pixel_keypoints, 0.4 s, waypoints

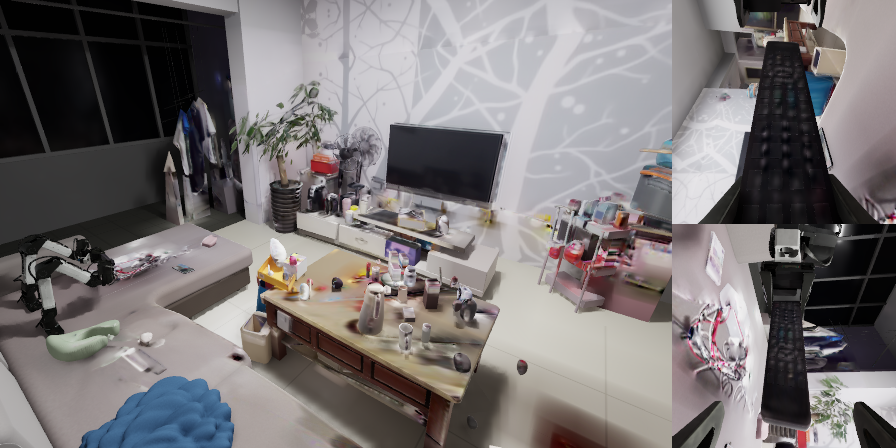R -1535 290 2212, -55 -31 78, 5 -94 -34, 94. L -1655 234 2353, 96 16 -22, -7 94 35, 53. Camera 1366, 0 -92 -40

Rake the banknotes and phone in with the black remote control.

R274576502274576502272553502 L256544500270553496269546502
